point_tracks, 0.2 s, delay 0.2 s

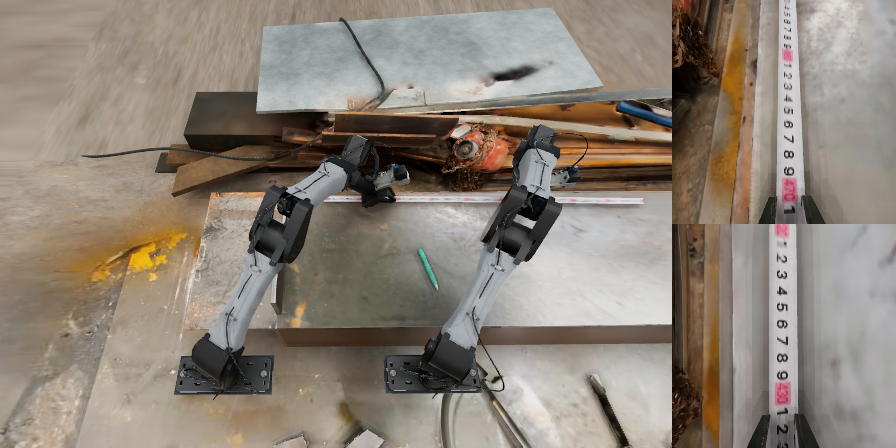R 555 -73 1014, 50 41 76, -1 89 -46, 15. L 158 -75 1021, 77 30 57, -1 89 -46, 15. Camera 871, 1 -49 -87
0: (527.8, 176.7, 0.923)
1: (530.2, 193.0, 1.022)
2: (533.2, 203.5, 1.006)
10: (360.8, 182.0, 0.953)
11: (391.8, 202.8, 1.012)
12: (391.0, 192.4, 1.029)

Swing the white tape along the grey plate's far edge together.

0: (525.2, 174.6, 0.930)
1: (531.6, 192.6, 1.022)
2: (533.5, 198.5, 1.012)
10: (359.8, 184.2, 0.951)
11: (390.7, 204.7, 1.012)
12: (389.9, 196.2, 1.026)
